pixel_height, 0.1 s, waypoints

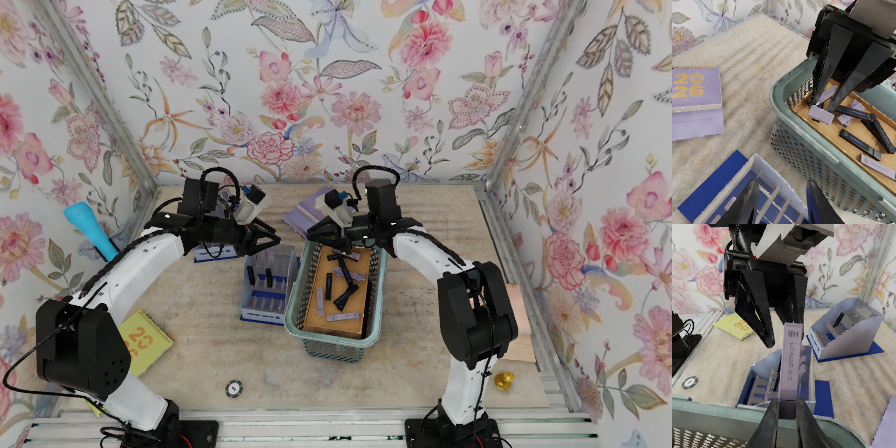R -61 655 501, -98 21 0, 2 7 100, 13. L -153 658 499, 81 52 27, 45 -26 -85, 34. Camera 884, -1 78 63, 100 1 0

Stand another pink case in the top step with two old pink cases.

R308233255506489513495 L270225289530531474501
